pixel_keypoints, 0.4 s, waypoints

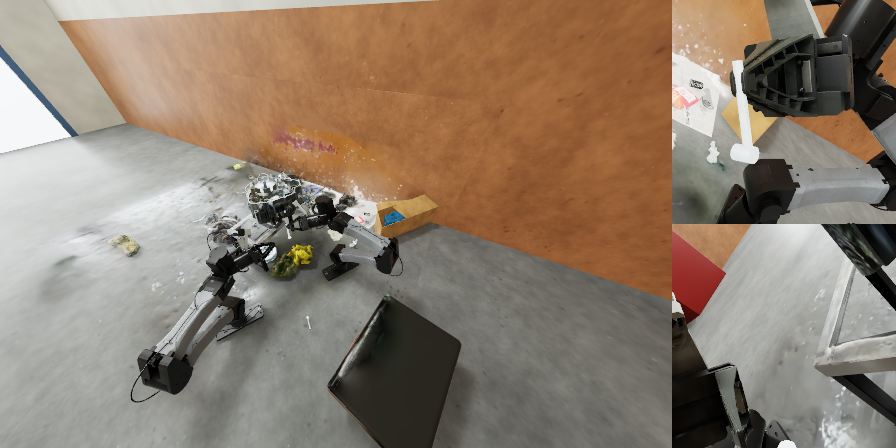R -206 11 864, -98 22 1, 1 3 100, 6. L -264 85 803, 78 -47 42, 45 -5 -89, 49. Camera 903, 0 -72 -69

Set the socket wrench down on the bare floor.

R476497488449510472449510457 L412546512443526520441526507
